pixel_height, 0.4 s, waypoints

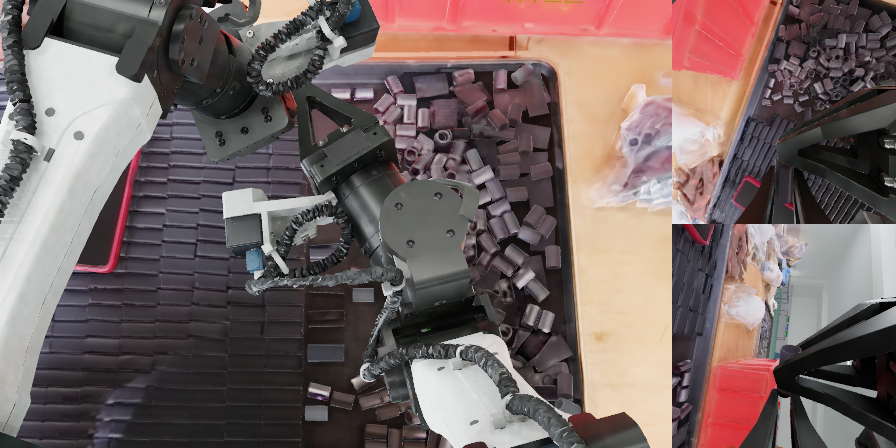R -51 624 303, -51 7 86, -10 -99 2, 11. L -81 619 299, 25 94 23, 36 13 -92, 15. Camera 787, -4 95 30, 100 5 0

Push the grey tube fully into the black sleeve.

R318097164500500502513 L271103169500501499485
